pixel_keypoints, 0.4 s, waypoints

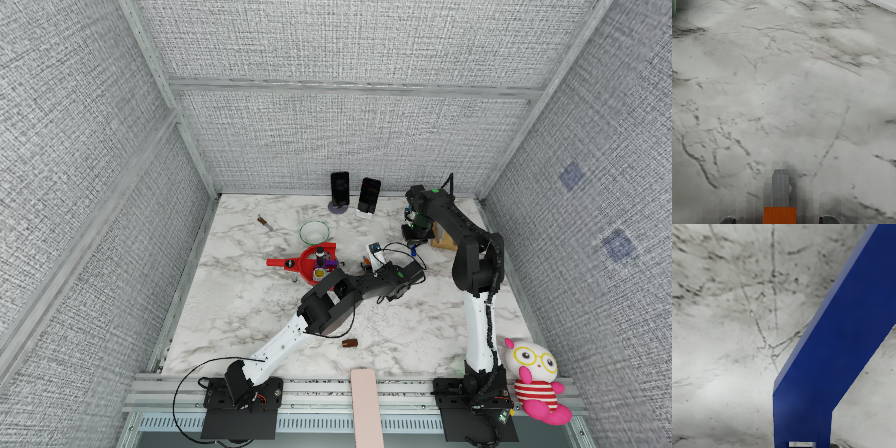R 274 77 999, -2 61 79, 99 -7 8, 18. L 115 139 997, -37 -32 87, 91 -31 27, 37. Camera 882, 2 -62 -79

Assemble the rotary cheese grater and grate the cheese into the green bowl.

R584502500572533501578531499 L549583500535557495530559505
